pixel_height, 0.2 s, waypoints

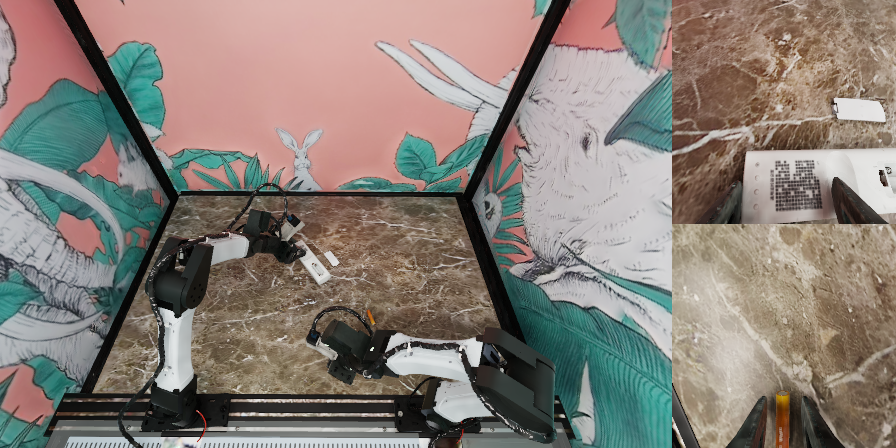R -2 859 236, -40 90 18, 41 0 91, 26. L -125 853 595, 67 65 35, 57 -16 -80, 65. Camera 880, 0 77 63, 100 0 0

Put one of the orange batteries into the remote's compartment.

R333362013499500498499 L298248027499500500499
